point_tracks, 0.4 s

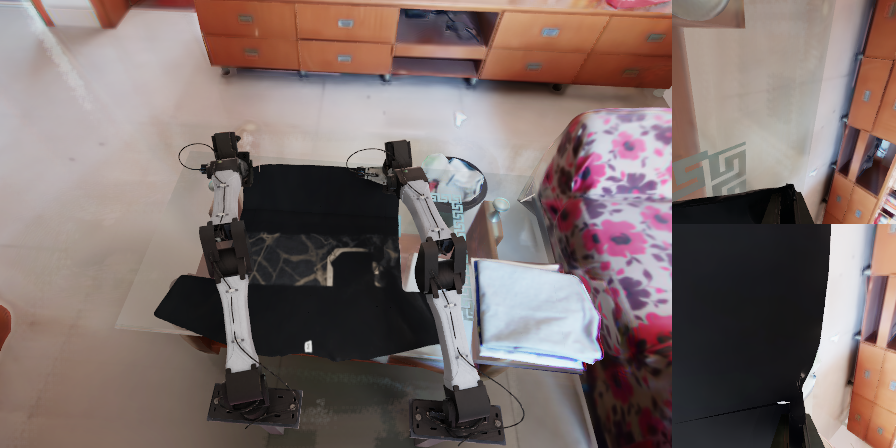R 175 -150 1181, 4 -17 98, 12 -98 -18, 8. L -281 -175 1203, 3 -17 98, -1 -99 -17, 8. Camera 975, 0 -56 -83
0: (397.1, 177.5, 1.063)
1: (392.0, 180.0, 1.184)
2: (393.3, 170.8, 1.179)
10: (235.7, 169.7, 1.085)
11: (246.4, 163.9, 1.201)
12: (246.9, 173.0, 1.205)

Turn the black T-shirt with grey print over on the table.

0: (397.1, 178.4, 1.066)
1: (392.5, 179.8, 1.186)
2: (393.4, 173.3, 1.183)
10: (235.9, 170.5, 1.088)
11: (246.8, 166.5, 1.205)
12: (247.1, 172.9, 1.208)
